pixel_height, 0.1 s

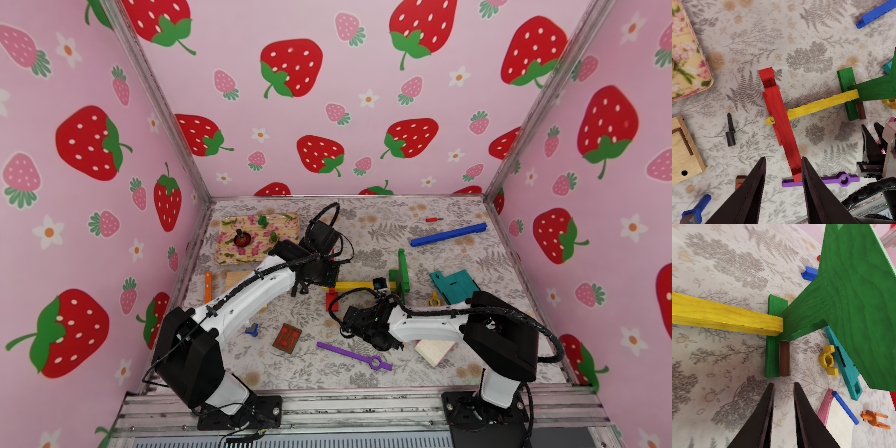R 177 832 358, 37 62 69, 87 -49 -3, 22. L -27 724 407, 22 90 37, 95 -11 -29, 37. Camera 893, 0 78 63, 100 0 0

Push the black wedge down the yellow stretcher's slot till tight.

R396308061500500500499 L318263202524493493501
